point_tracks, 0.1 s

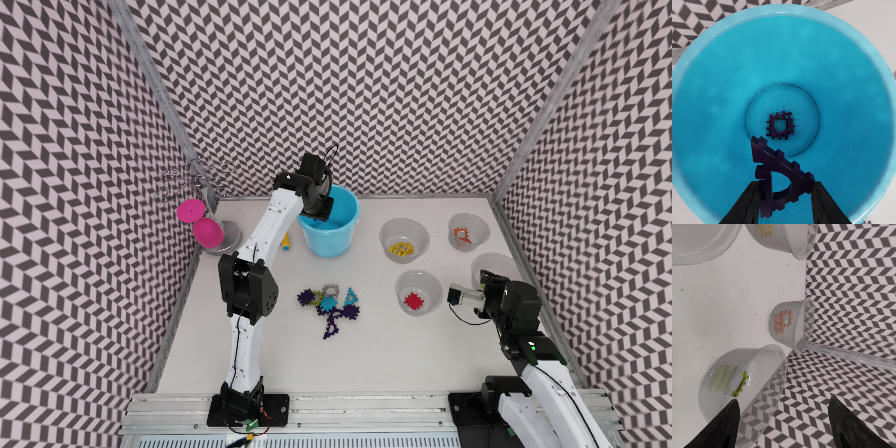R 400 161 808, 8 -38 92, 1 -93 -38, 63. L -45 -36 905, 20 21 96, 94 25 -25, 37. Camera 892, -1 -63 -78
0: (501.6, 311.3, 0.697)
1: (479.3, 295.5, 0.824)
2: (485.4, 269.6, 0.792)
10: (310.0, 201.3, 0.790)
11: (329.9, 214.5, 0.898)
12: (312.7, 210.1, 0.912)

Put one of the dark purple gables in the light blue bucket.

0: (502.3, 311.6, 0.696)
1: (480.0, 295.3, 0.822)
2: (486.4, 269.4, 0.790)
10: (313.4, 203.5, 0.827)
11: (329.0, 212.0, 0.939)
12: (318.1, 209.3, 0.948)
